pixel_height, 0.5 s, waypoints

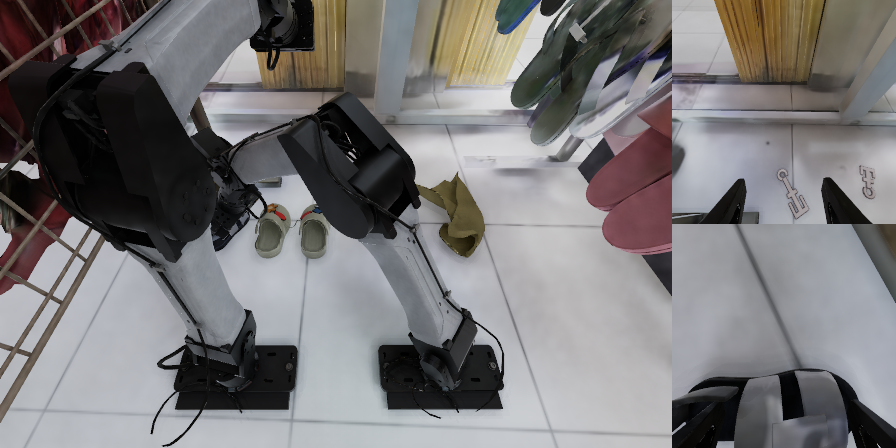R -254 526 425, -43 87 22, 44 -1 90, 87. L -88 220 605, 0 52 86, 100 0 0, 55. Camera 561, -1 79 61, 100 1 0

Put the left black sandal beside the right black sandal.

R228218034500500500460 L289037341500500501501
